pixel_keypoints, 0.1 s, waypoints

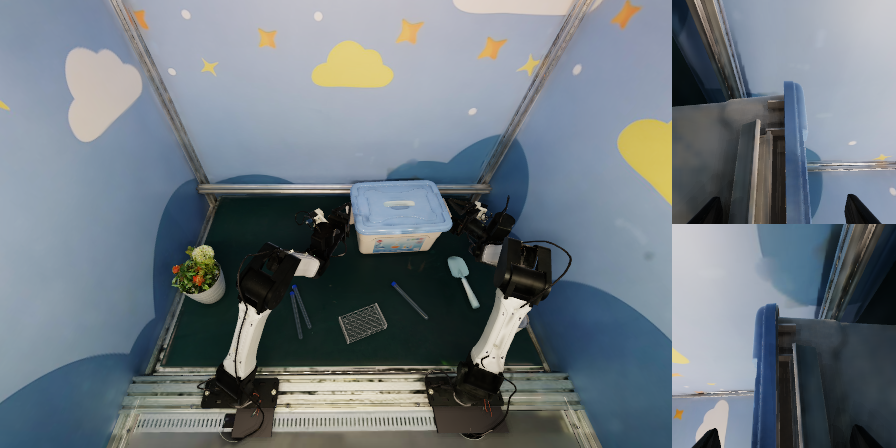R 408 -56 987, -59 -62 51, -2 65 76, 69. L 43 -41 969, 46 -69 56, 0 -63 -78, 70. Camera 884, 0 -64 -77

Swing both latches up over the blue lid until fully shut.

R640508501616462496608489506 L495519501511468498511496506
